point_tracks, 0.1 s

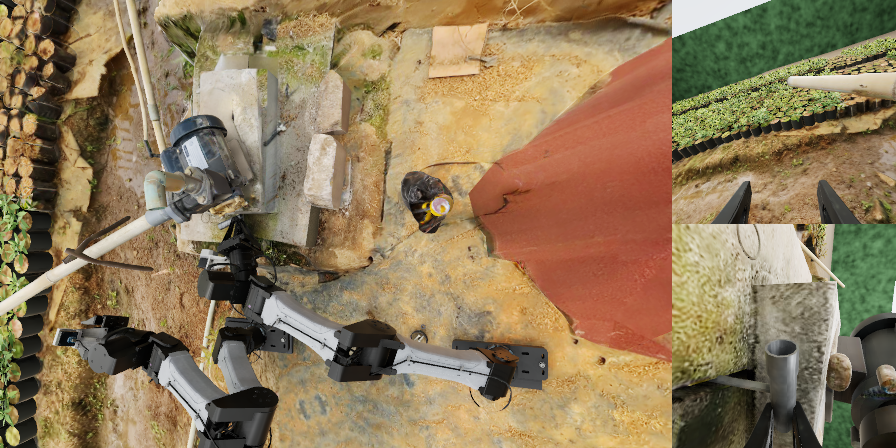R -244 -5 873, -24 -85 47, -35 -38 -86, 15. L -598 262 836, -95 -2 30, 11 -95 29, 49. Camera 883, -30 -1 -95
0: (243.0, 266.0, 0.816)
1: (241.7, 224.8, 0.888)
2: (233.3, 219.4, 0.858)
10: (122.9, 340.3, 0.800)
11: (88.6, 319.3, 0.846)
12: (79.4, 349.8, 0.826)

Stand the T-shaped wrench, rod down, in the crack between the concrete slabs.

0: (244.3, 264.5, 0.815)
1: (241.7, 222.6, 0.882)
2: (236.9, 219.4, 0.865)
10: (123.0, 340.3, 0.800)
11: (88.7, 319.1, 0.846)
12: (79.4, 350.0, 0.826)
